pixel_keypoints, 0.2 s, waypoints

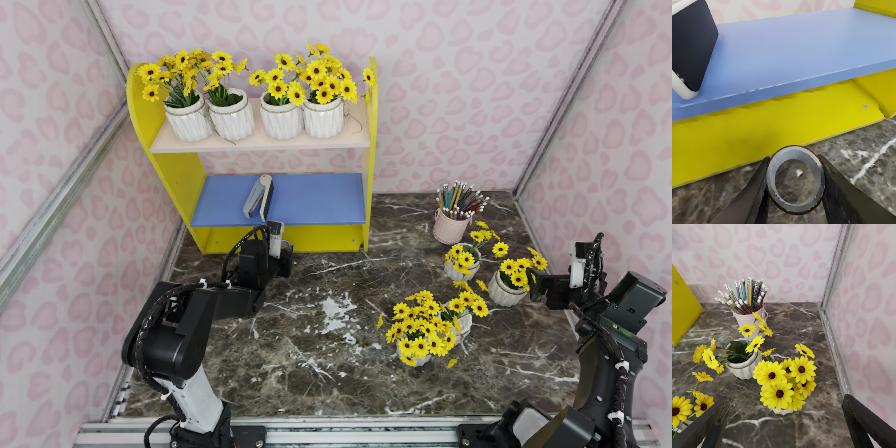R 477 105 767, -4 -43 90, 100 -3 3, 94. L -144 65 958, 26 -41 88, 96 20 -19, 38. Camera 881, -1 -64 -77

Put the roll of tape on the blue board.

R751623500688572500740570500 L430550451454520461444518456
